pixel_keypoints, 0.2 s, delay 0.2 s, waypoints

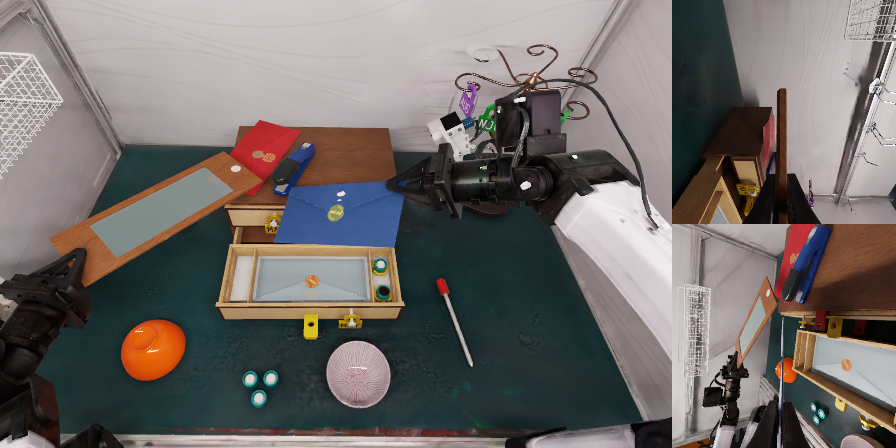R 90 -57 537, -85 0 53, 48 44 76, 3. L -383 51 534, 7 -75 66, 8 -65 -75, 6. Camera 688, 3 -61 -79

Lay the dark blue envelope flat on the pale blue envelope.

R590471710520491658524498649 L195664499243545505249556496
